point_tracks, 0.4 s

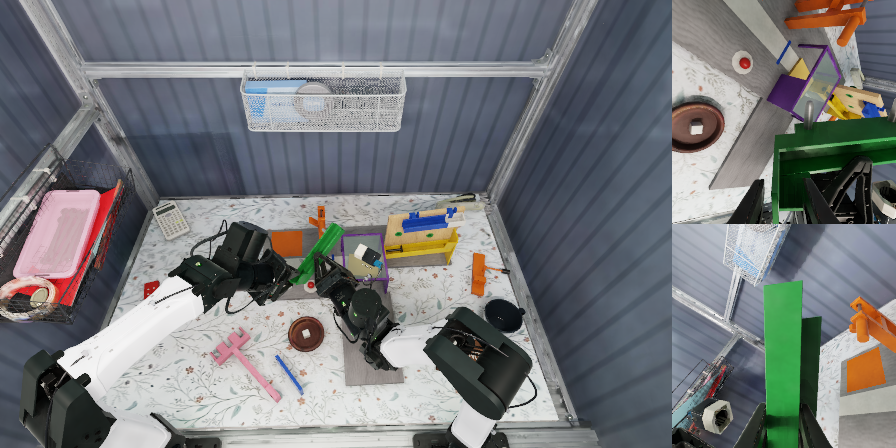R -33 80 837, -49 -73 48, 44 27 85, 19. L -99 119 815, 52 15 84, 54 -82 -19, 25. Camera 925, -1 -63 -78
0: (347.9, 302.6, 0.779)
1: (317.3, 257.3, 0.821)
2: (325.4, 260.5, 0.854)
10: (252.6, 276.1, 0.714)
11: (296.4, 269.7, 0.810)
12: (286.0, 285.8, 0.819)

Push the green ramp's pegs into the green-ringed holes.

0: (348.1, 302.8, 0.778)
1: (319.8, 257.7, 0.827)
2: (323.9, 259.4, 0.844)
10: (251.3, 276.8, 0.713)
11: (295.1, 270.4, 0.810)
12: (284.5, 286.8, 0.818)
